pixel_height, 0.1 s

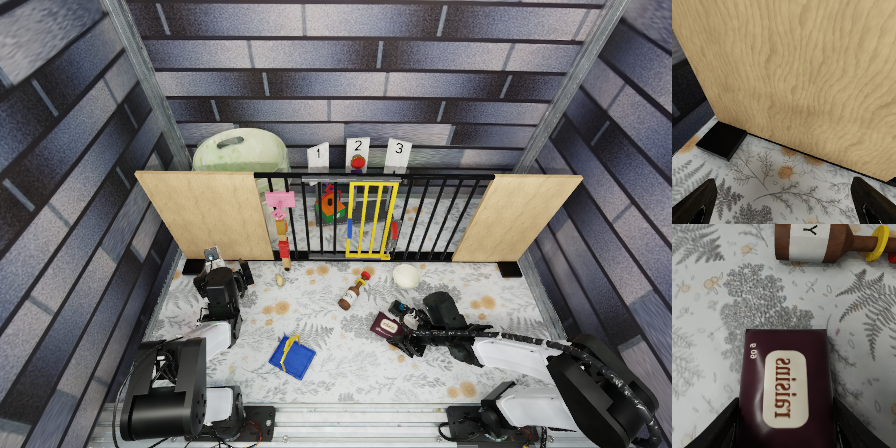R 173 867 343, -61 72 33, 49 1 87, 64. L -306 777 487, -33 35 87, 93 -3 37, 95. Camera 886, 1 77 64, 100 -1 0

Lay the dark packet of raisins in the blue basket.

R397331038493503500495 L224268108
